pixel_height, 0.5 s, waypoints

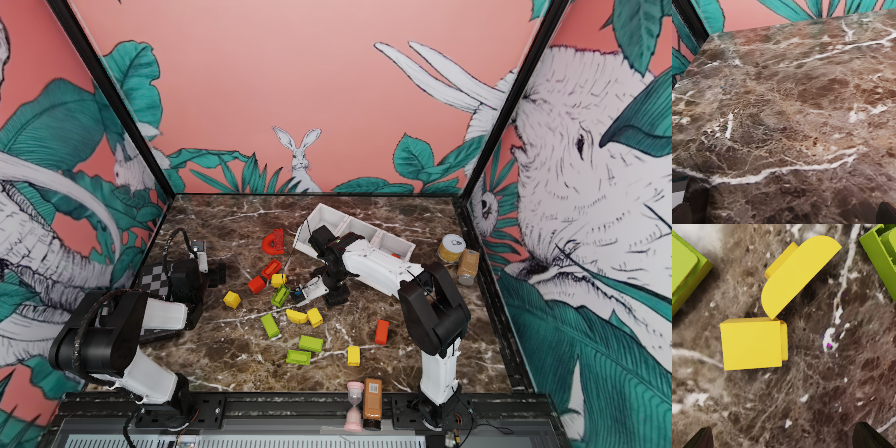R -28 802 385, -27 96 -6, -47 -8 88, 68. L -397 805 504, -21 42 88, 97 20 14, 91. Camera 887, 1 77 63, 100 -1 0

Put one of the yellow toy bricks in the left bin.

R319304081497493505499 L204262081
